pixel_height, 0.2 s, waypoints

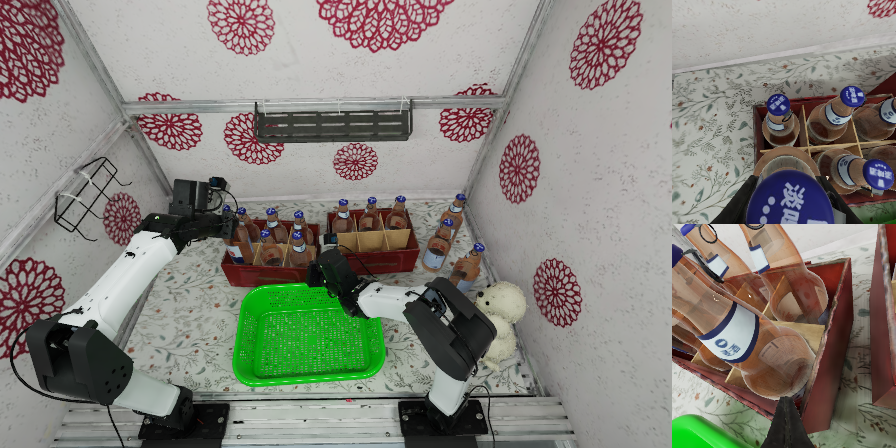R -78 730 496, -52 46 72, 84 44 32, 0. L -297 599 547, 12 69 71, 99 1 -17, 42. Camera 865, -1 74 67, 100 1 0

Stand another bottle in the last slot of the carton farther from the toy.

R314268122496499496500 L233227235505500499458
